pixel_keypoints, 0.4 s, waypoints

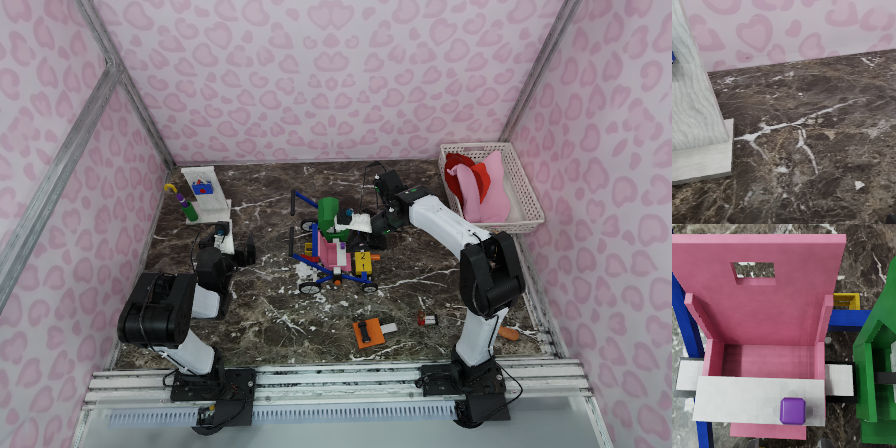R 43 50 976, -67 46 59, -6 -82 57, 28. L -289 32 1036, 2 -67 74, 100 6 2, 95. Camera 986, 0 -55 -83

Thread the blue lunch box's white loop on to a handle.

R553493481518537478516510482 L388565500
